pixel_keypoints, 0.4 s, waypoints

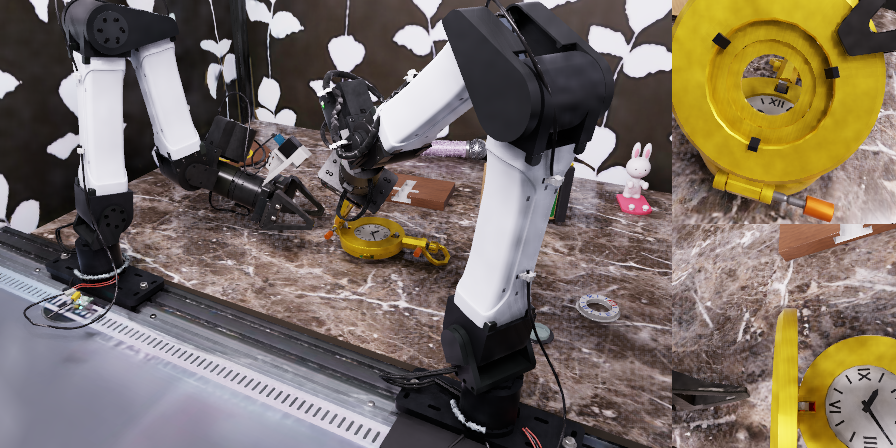R 29 -54 943, -3 16 99, 84 55 -6, 10. L -40 -13 1005, 92 39 -4, -17 30 -94, 80. Camera 527, -1 -88 -48

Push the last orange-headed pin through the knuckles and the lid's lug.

R524422500513444500523455500 L420453527466520518491479508
